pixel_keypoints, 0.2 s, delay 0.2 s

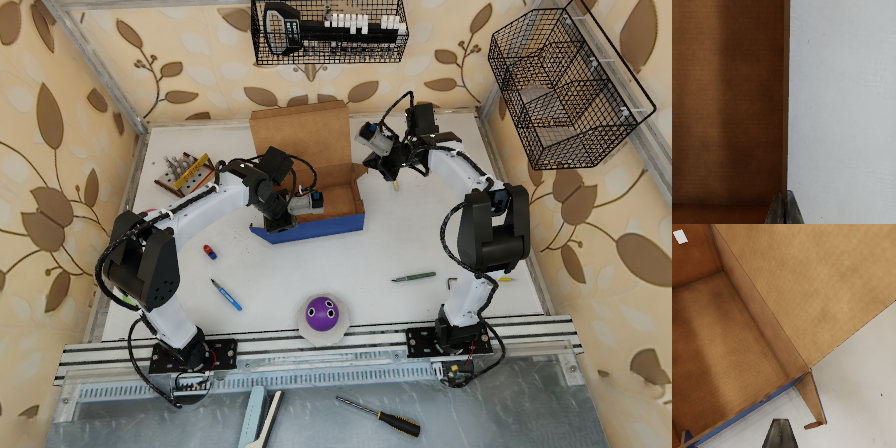R 82 -160 918, -70 3 72, 37 -84 39, 0. L -111 1 899, 33 39 86, 17 87 -46, 2. Camera 889, -1 -48 -88

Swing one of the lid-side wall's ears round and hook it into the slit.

R570378561531406541532394546 L434472499457505501456498497
